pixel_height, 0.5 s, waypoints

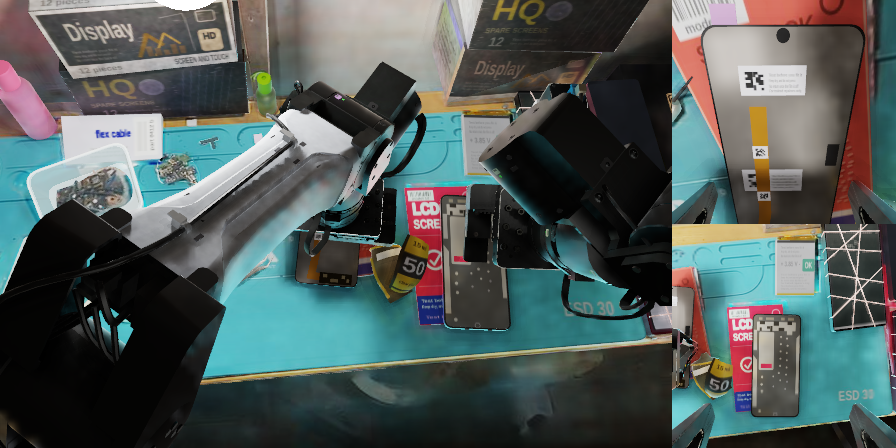R 204 496 189, 3 91 41, 100 -1 -3, 95. L 25 629 229, 0 100 6, 100 0 -9, 91. Camera 653, 5 94 35, 100 -5 0

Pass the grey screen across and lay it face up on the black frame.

L329227015501500501499
